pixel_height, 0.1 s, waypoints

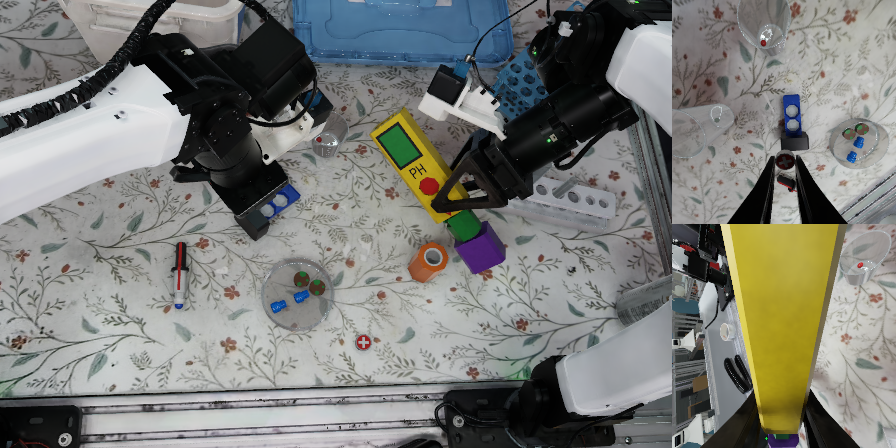R 184 557 246, -65 71 -28, 34 60 72, 35. L -32 605 268, 16 98 13, 62 1 -78, 20. Camera 694, 11 93 35, 99 -11 0

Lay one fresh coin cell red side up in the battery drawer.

R445194137500501500465 L259181079490493511480
